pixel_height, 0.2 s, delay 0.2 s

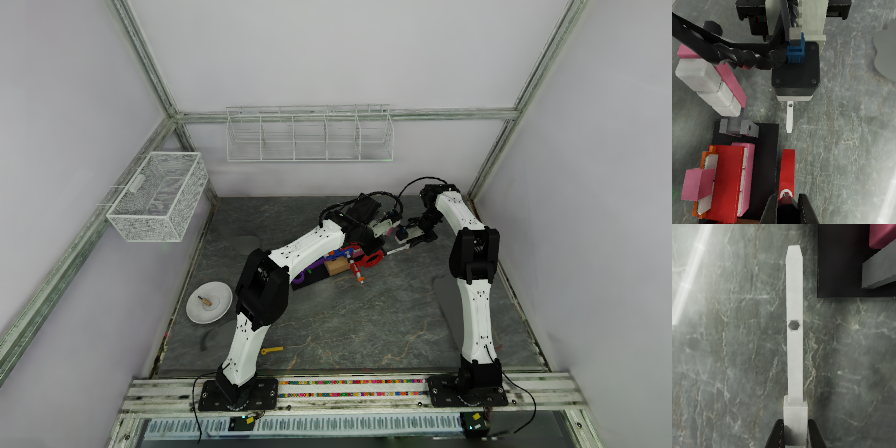R 284 818 582, -29 95 -11, -41 -2 91, 12. L 140 706 510, 53 77 35, 46 8 -89, 12. Camera 871, 1 77 64, 100 -1 0

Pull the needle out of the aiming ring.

R411244053500500500488 L376242159497500493488
